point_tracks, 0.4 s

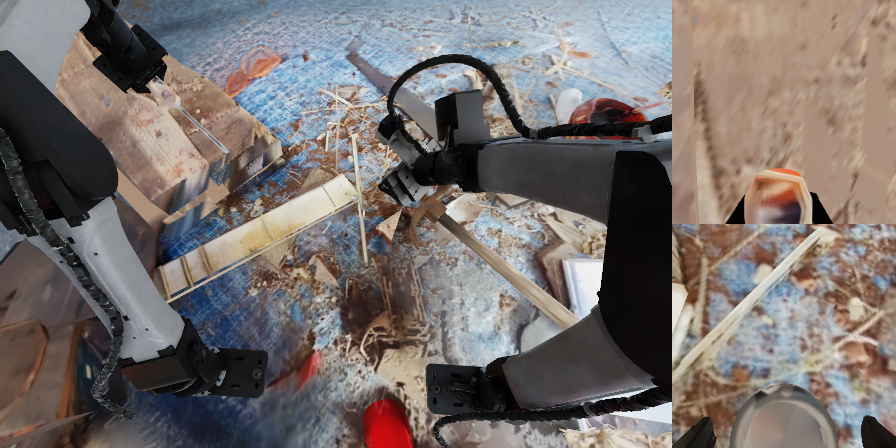R 123 -101 611, -39 -8 92, 69 -68 23, 81. L -358 -275 590, -17 3 98, 65 -74 14, 30. Camera 567, -4 -37 -93
0: (438.3, 168.3, 0.500)
1: (380.4, 190.4, 0.599)
2: (412.5, 158.1, 0.622)
10: (119.3, 44.9, 0.471)
11: (161.6, 74.1, 0.593)
12: (142.8, 91.5, 0.586)

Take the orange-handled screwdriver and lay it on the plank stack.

0: (437.3, 174.1, 0.510)
1: (381.2, 196.1, 0.609)
2: (413.7, 164.4, 0.633)
10: (121.1, 46.2, 0.476)
11: (162.5, 75.7, 0.597)
12: (145.4, 91.7, 0.591)
